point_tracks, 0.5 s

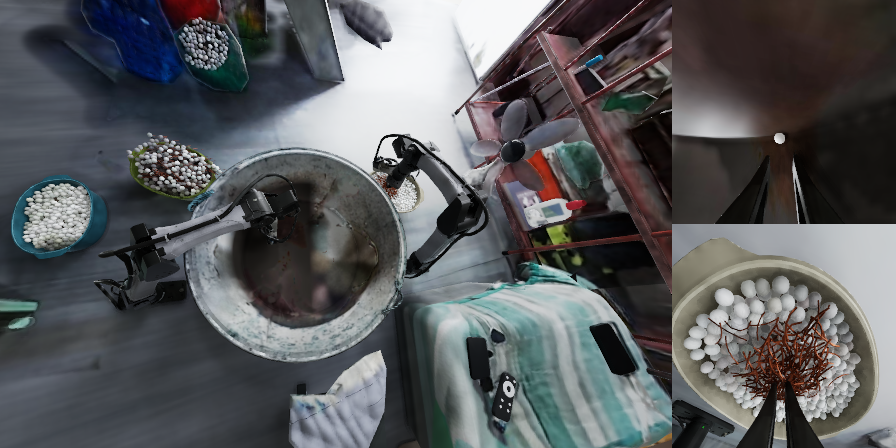R 236 -174 881, -18 26 95, 52 -79 31, 6. L -247 -57 747, -24 -17 95, -97 10 -23, 22. Camera 850, 19 -26 -95
0: (402.3, 171.1, 0.767)
1: (387.6, 187.1, 0.876)
2: (390.3, 182.8, 0.885)
10: (268.1, 212.5, 0.632)
11: (264.9, 209.2, 0.742)
12: (276.4, 208.3, 0.752)

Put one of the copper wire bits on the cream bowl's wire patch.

0: (402.3, 171.1, 0.767)
1: (386.8, 188.6, 0.874)
2: (391.1, 181.3, 0.887)
10: (268.4, 212.2, 0.630)
11: (265.6, 210.2, 0.741)
12: (277.0, 208.1, 0.750)
